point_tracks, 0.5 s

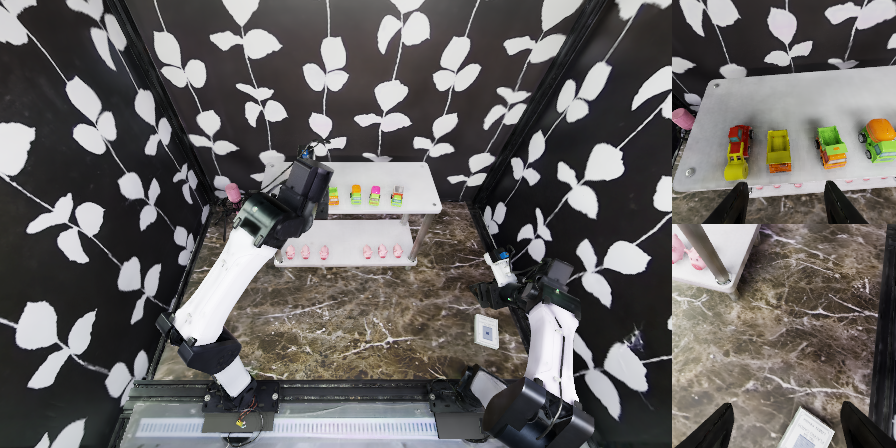R 423 175 797, -18 0 98, 96 -20 18, 76. L -64 -74 666, 2 -34 94, 100 6 0, 53. Camera 906, 1 -63 -78
0: (519.6, 296.4, 0.679)
1: (470.0, 289.7, 0.789)
2: (499.2, 281.7, 0.806)
10: (302.1, 207.4, 0.553)
11: (324.3, 193.8, 0.665)
12: (293.6, 192.2, 0.666)

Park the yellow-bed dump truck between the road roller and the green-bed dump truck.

0: (519.7, 296.4, 0.680)
1: (469.8, 289.7, 0.789)
2: (499.3, 281.6, 0.806)
10: (293.0, 232.6, 0.507)
11: (322.3, 215.8, 0.619)
12: (286.6, 213.0, 0.623)
